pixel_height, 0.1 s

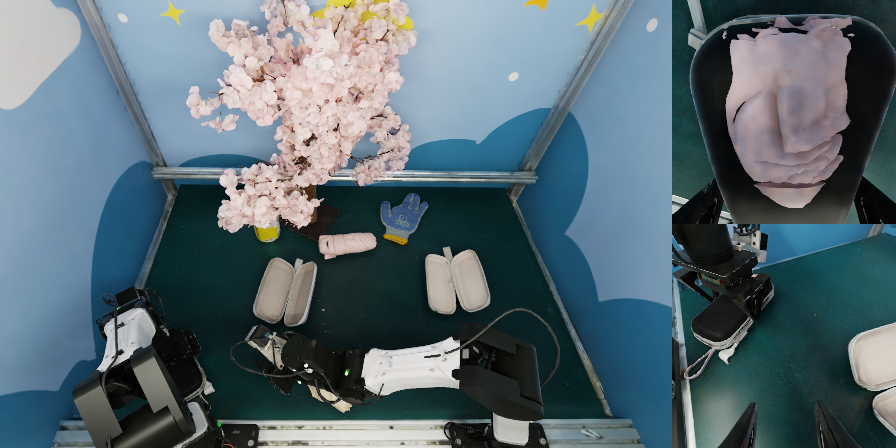R -133 788 272, -77 51 37, 43 0 90, 43. L -342 859 270, 2 100 -2, 81 0 58, 90. Camera 891, 2 78 63, 100 -3 0

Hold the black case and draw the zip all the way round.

R263355103500500500501 L176365025500500500501
